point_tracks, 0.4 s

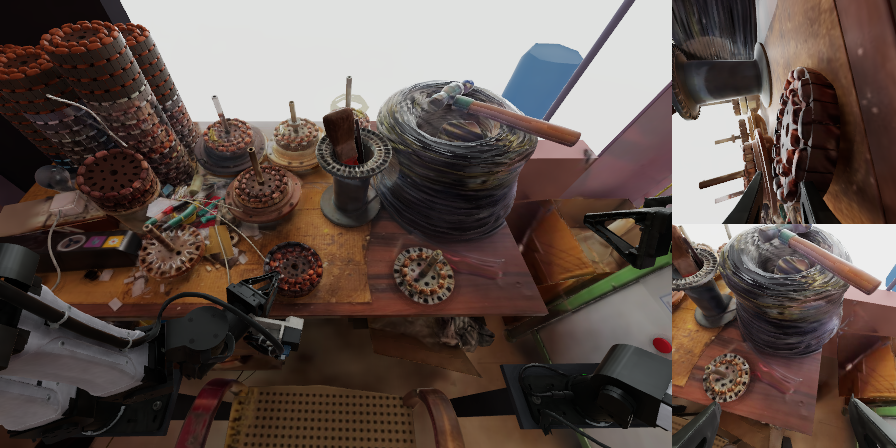R 356 -13 334, -20 -30 93, 97 -20 15, 91. L -121 112 536, 49 -47 74, -19 76 62, 24. Camera 549, 1 -59 -81
0: (805.2, 252.4, 0.222)
1: (590.4, 222.2, 0.326)
2: (664.1, 204.7, 0.342)
10: (226.3, 327.3, 0.448)
11: (273.6, 288.2, 0.549)
12: (274.7, 274.0, 0.522)

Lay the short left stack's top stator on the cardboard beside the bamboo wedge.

0: (804.9, 252.2, 0.222)
1: (590.0, 222.2, 0.326)
2: (664.2, 204.5, 0.342)
10: (227.6, 328.2, 0.451)
11: (274.4, 285.0, 0.545)
12: (274.8, 278.5, 0.532)
